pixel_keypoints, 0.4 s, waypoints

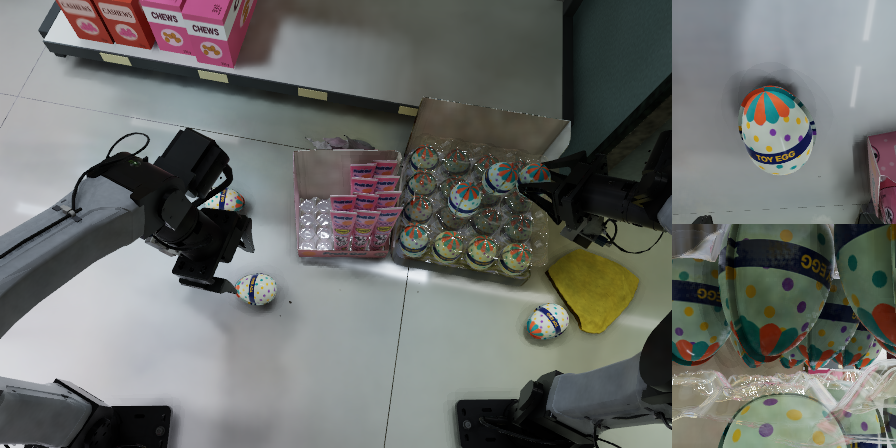R 312 -70 755, -63 -28 72, -66 68 -31, 47. L -145 65 713, 36 47 81, 30 -88 37, 66. Camera 785, 3 -39 -92

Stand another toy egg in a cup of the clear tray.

R776462500711409504682462497 L355511502413530500392604502
